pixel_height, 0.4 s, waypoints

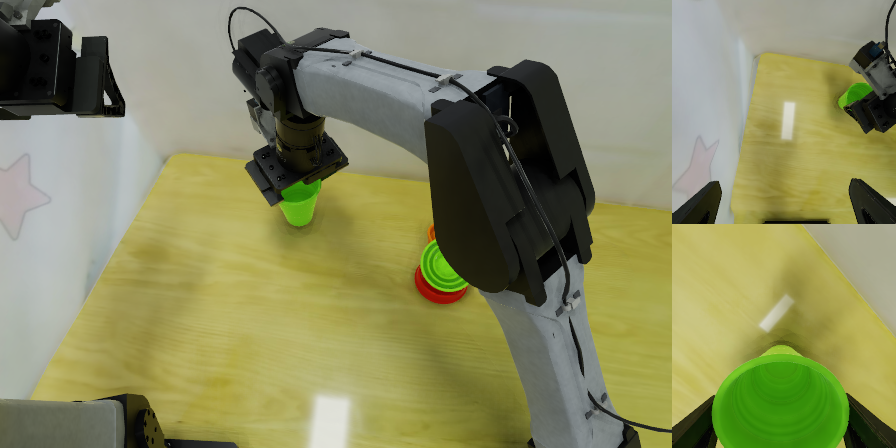R -71 508 424, -13 97 19, 82 0 57, 79. L -262 279 336, 3 89 45, 100 -3 -2, 92. Camera 594, -2 82 57, 100 2 0

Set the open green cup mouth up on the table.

R296190079499501498482 L069107316
